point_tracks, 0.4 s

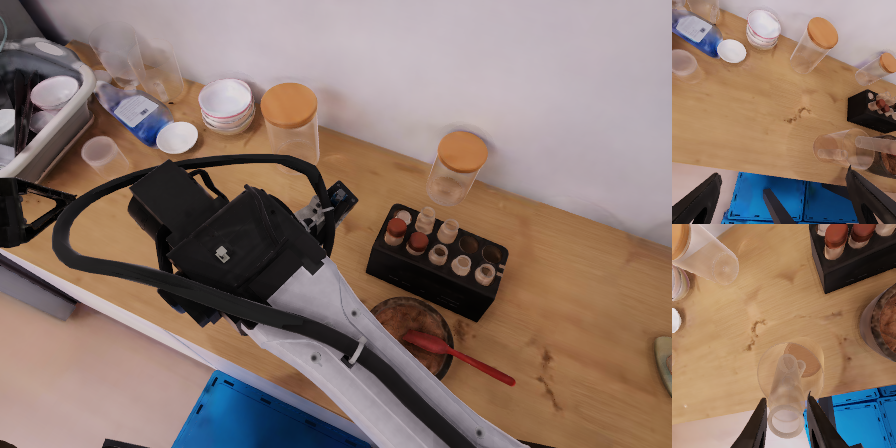R -64 47 501, 8 3 100, 70 71 -8, 28. L -337 -25 461, 38 -18 91, 92 5 -38, 92. Camera 703, 0 -48 -88
0: (256.2, 271.2, 0.381)
1: (269.7, 248.4, 0.503)
2: (296.9, 277.0, 0.499)
10: (-113.0, 219.7, 0.352)
11: (68.1, 203.2, 0.440)
12: (3.4, 200.3, 0.482)

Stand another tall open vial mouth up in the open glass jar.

0: (251.7, 271.2, 0.448)
1: (274.6, 265.9, 0.569)
2: (292.2, 283.9, 0.561)
